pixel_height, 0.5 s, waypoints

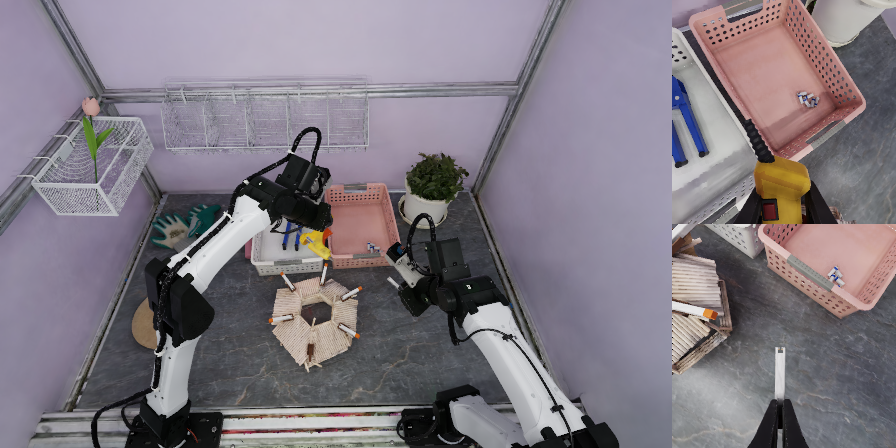R 155 706 392, -34 81 48, 76 -7 64, 6. L -32 657 565, 43 80 42, 86 -21 -47, 29. Camera 874, 0 77 64, 100 0 0

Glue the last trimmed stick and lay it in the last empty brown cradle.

R379281203506496498494 L327222218500502500471
